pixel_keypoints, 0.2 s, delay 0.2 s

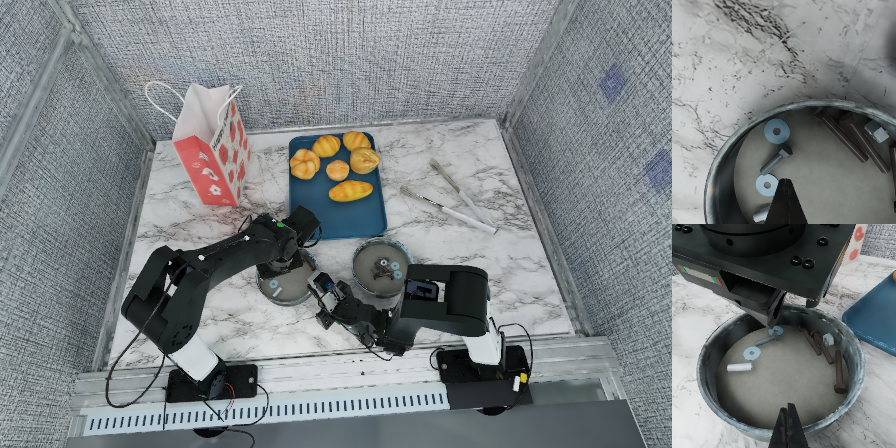R -58 158 933, -72 -39 58, 66 -64 39, 0. L -150 105 964, -21 29 93, 91 -28 29, 0. Camera 935, -2 -50 -87

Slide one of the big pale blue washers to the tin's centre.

R515639507477605512483597512 L433535530439564517432559525
